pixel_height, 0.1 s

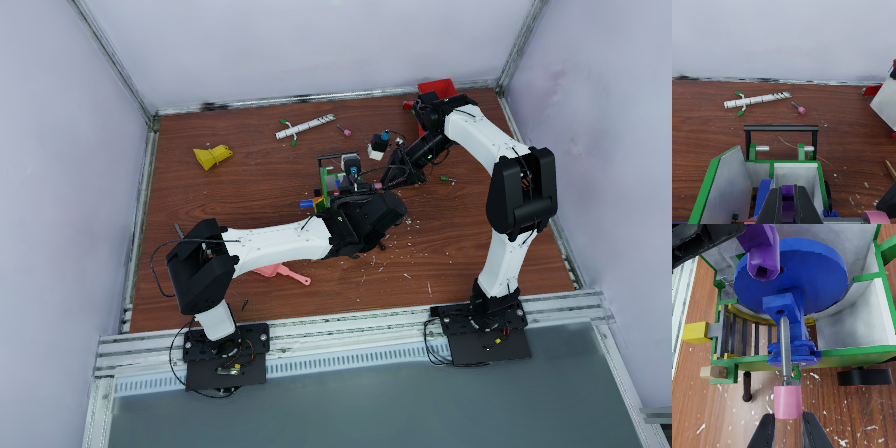R 105 779 512, -67 70 -26, -10 26 96, 14. L 14 721 485, -14 29 95, 99 0 14, 6. Camera 936, -2 89 46, 100 2 0

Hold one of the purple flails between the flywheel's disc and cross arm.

R386185155502499499486 L349180215500500500494
